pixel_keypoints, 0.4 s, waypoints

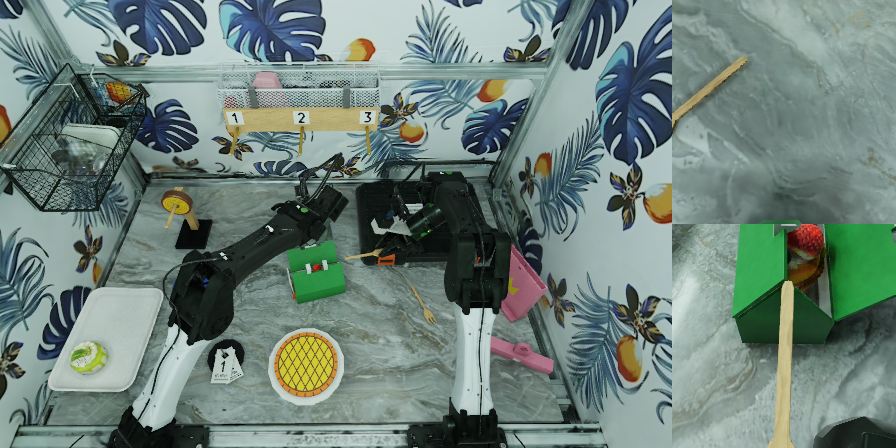R 116 64 951, -73 55 40, -26 -76 59, 20. L -77 19 1005, -16 3 99, 96 -21 16, 31. Camera 898, 0 -63 -78

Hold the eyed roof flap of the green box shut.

R585498500548545504544531497 L479520452481494450465500452
